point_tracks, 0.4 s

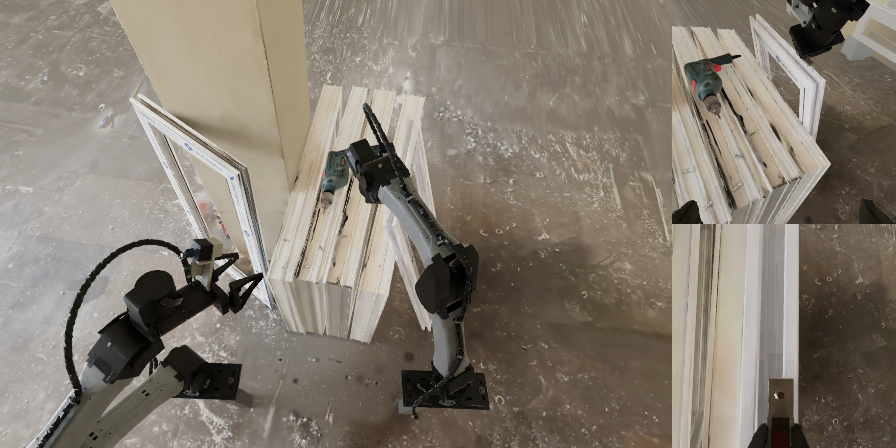R 153 -81 949, 41 1 91, 91 2 -41, 12. L -185 89 741, 70 -44 56, 71 43 -55, 81. Camera 1593, 1 -51 -86
0: (381.0, 188.7, 0.840)
1: (388.7, 193.2, 0.956)
2: (400.8, 193.0, 0.943)
10: (190.6, 300.3, 0.674)
11: (260.0, 280.3, 0.713)
12: (231.3, 255.6, 0.769)

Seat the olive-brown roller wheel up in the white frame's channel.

0: (380.2, 189.8, 0.847)
1: (390.1, 194.3, 0.961)
2: (397.5, 194.2, 0.953)
10: (190.7, 300.3, 0.674)
11: (260.1, 280.5, 0.713)
12: (231.3, 255.7, 0.769)
